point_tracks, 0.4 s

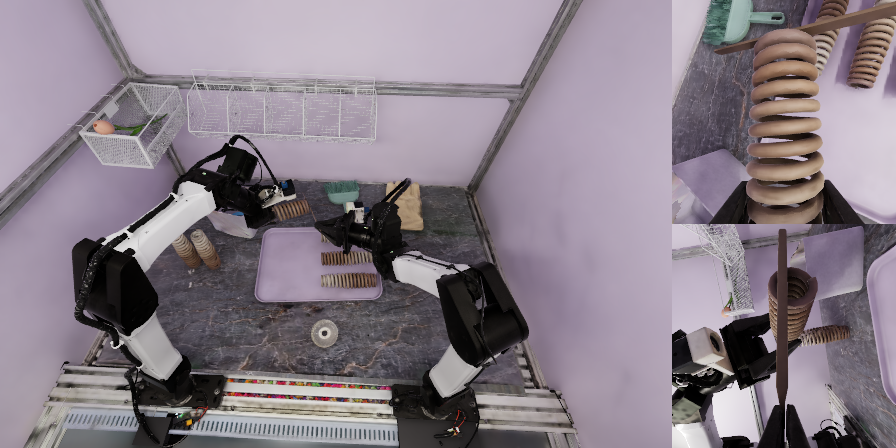R -42 4 767, -93 -21 31, 5 75 66, 5. L -177 -27 814, 36 24 90, 35 86 -37, 46. Camera 824, 1 -62 -79
0: (363.7, 236.0, 0.730)
1: (319.3, 222.0, 0.758)
2: (320.2, 229.2, 0.775)
10: (244.7, 201.0, 0.706)
11: (275.7, 224.4, 0.802)
12: (269.2, 204.3, 0.826)

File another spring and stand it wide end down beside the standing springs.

0: (367.5, 243.9, 0.714)
1: (321.7, 231.4, 0.744)
2: (322.4, 237.0, 0.757)
10: (244.7, 200.8, 0.706)
11: (273.4, 217.2, 0.810)
12: (271.5, 211.1, 0.818)
